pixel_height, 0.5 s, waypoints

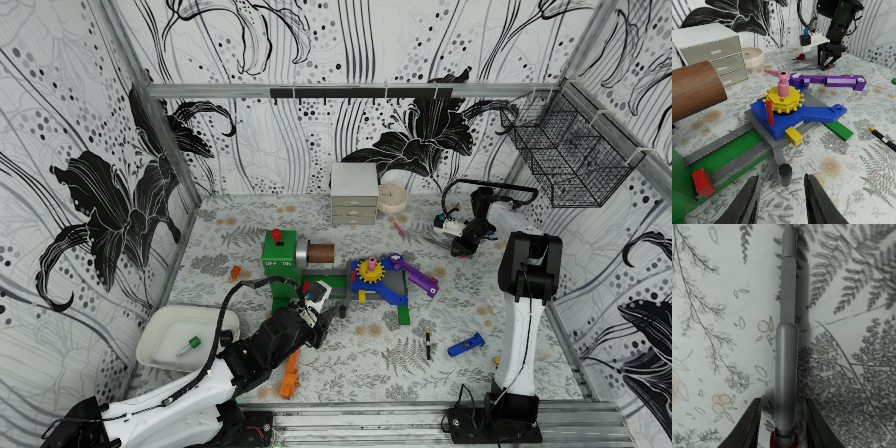R 391 865 617, -19 98 12, 53 0 85, 34. L -20 715 346, 59 37 72, 77 0 -63, 31. Camera 884, 0 77 64, 100 0 0

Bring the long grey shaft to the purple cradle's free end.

R456249021500500500466 L328306168500500500499
